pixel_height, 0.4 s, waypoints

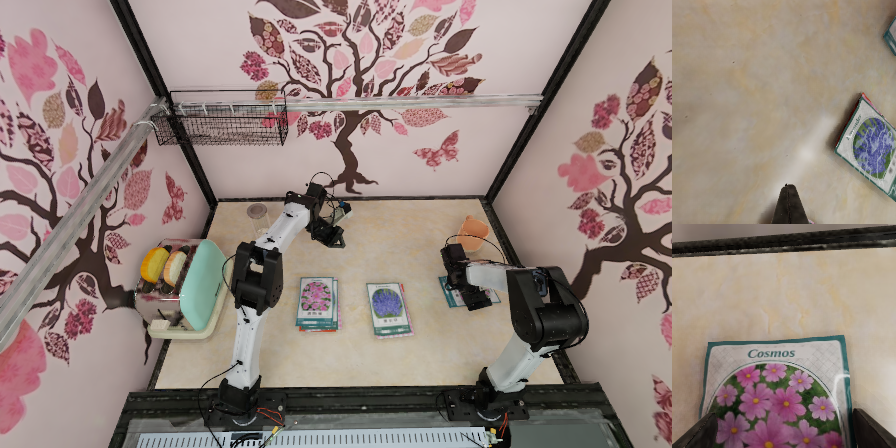R 454 859 449, 65 73 21, 12 16 -98, 88. L 13 771 566, 59 81 3, 60 -41 -69, 0. Camera 881, 0 76 65, 100 1 0

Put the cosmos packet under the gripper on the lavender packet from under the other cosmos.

R469281017501486501501 L342245110501501500501
